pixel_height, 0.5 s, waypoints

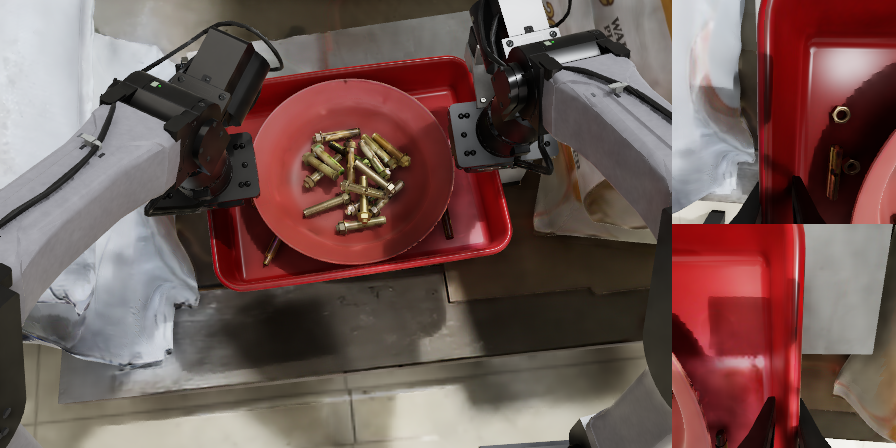R 155 748 358, -6 98 20, 99 3 14, 13. L -139 743 314, -4 98 20, 99 1 17, 17. Camera 907, -1 94 34, 100 1 0

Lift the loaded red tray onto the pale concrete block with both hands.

R479069171503498497494 L222105172502503500493
